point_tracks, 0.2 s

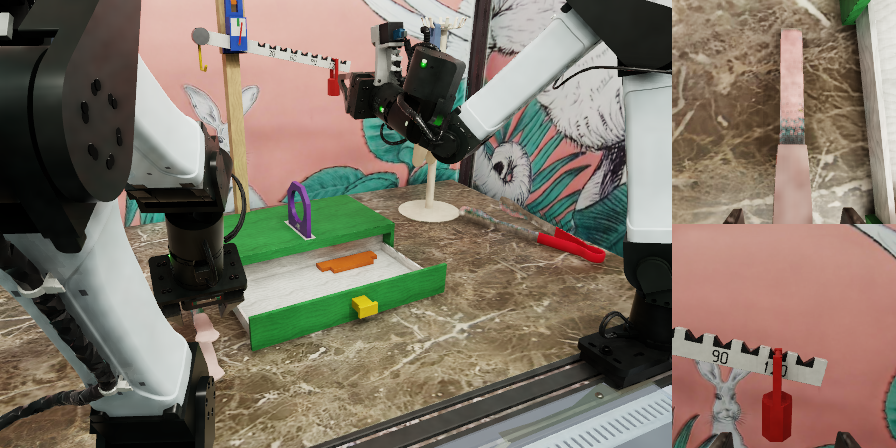R 34 -249 840, -48 -56 68, 87 -18 46, 48. L -174 113 629, -17 67 73, 92 -16 36, 47. Camera 410, 0 -92 -38
0: (394.8, 106.6, 0.759)
1: (338.7, 79.8, 0.825)
2: (372.3, 78.1, 0.856)
10: (196.8, 253.4, 0.542)
11: (226.8, 305.9, 0.641)
12: (173.5, 317.8, 0.617)

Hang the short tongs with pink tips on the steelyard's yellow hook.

0: (394.8, 106.7, 0.759)
1: (338.7, 79.7, 0.825)
2: (372.2, 78.1, 0.856)
10: (197.4, 263.6, 0.548)
11: (228.4, 314.8, 0.646)
12: (175.5, 327.1, 0.623)
